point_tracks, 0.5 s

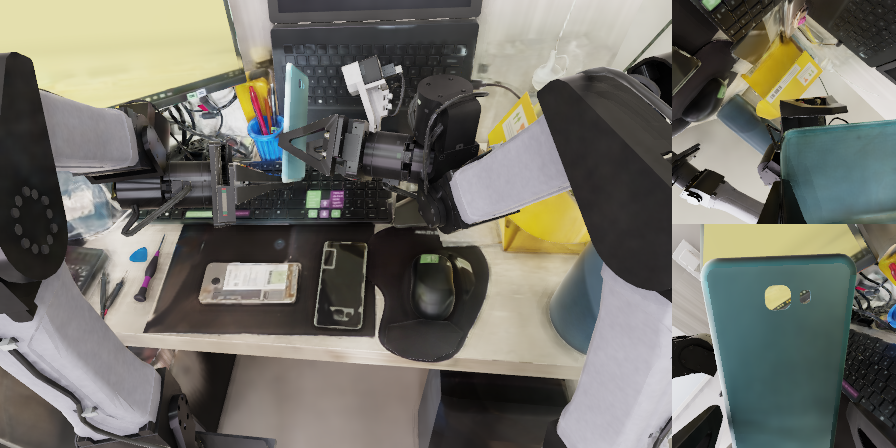R -43 -103 565, -95 -17 24, 25 -5 97, 92. L -69 -55 567, 97 -5 23, -1 -99 -16, 2. Camera 561, -5 -64 -77
0: (394.4, 157.2, 0.536)
1: (286.9, 138.7, 0.511)
2: (315.5, 149.2, 0.619)
10: (185.4, 184.2, 0.540)
11: (282.5, 173.1, 0.565)
12: (283.0, 189.8, 0.568)

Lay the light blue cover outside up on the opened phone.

0: (391.4, 156.6, 0.536)
1: (283.7, 138.9, 0.512)
2: (313.5, 148.2, 0.620)
10: (185.4, 184.3, 0.540)
11: (282.5, 173.7, 0.565)
12: (283.0, 189.2, 0.568)
